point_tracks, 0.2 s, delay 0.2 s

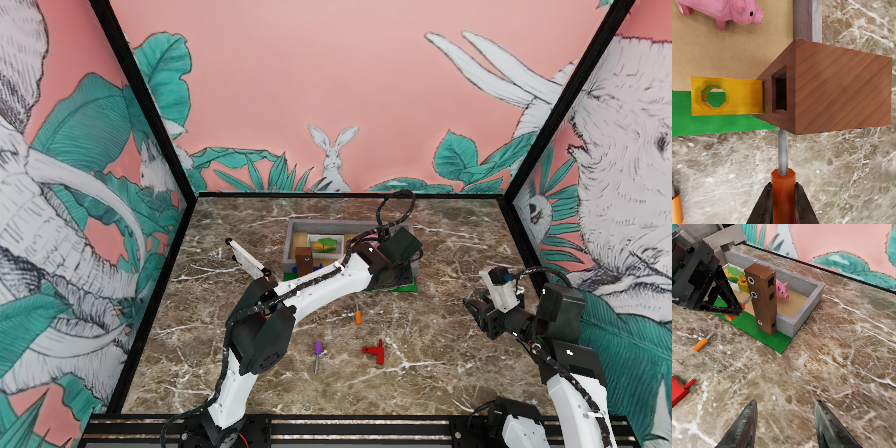R 316 171 757, -45 -25 86, 86 -39 33, 42. L 160 138 864, 36 24 90, 92 -22 -31, 15. Camera 884, 1 -64 -77
0: (522.9, 325.1, 0.654)
1: (464.1, 305.0, 0.747)
2: (483.6, 292.2, 0.768)
10: (386.8, 272.1, 0.756)
11: (403.6, 275.7, 0.859)
12: (390.5, 278.1, 0.870)

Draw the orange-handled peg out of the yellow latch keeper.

0: (522.9, 325.1, 0.654)
1: (464.0, 305.0, 0.747)
2: (483.6, 292.2, 0.768)
10: (388.3, 278.2, 0.742)
11: (401.4, 282.5, 0.848)
12: (393.7, 283.5, 0.854)
